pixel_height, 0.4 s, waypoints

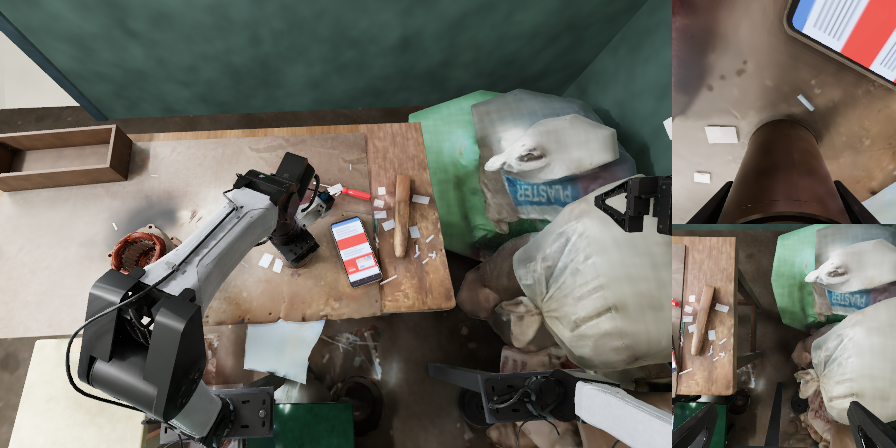R 416 406 189, -5 88 48, 100 2 7, 95. L -91 665 199, 4 100 -2, 68 -4 -73, 70. Camera 727, 0 94 35, 100 0 0

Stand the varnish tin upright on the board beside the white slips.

R637199321 L295241063507496497489
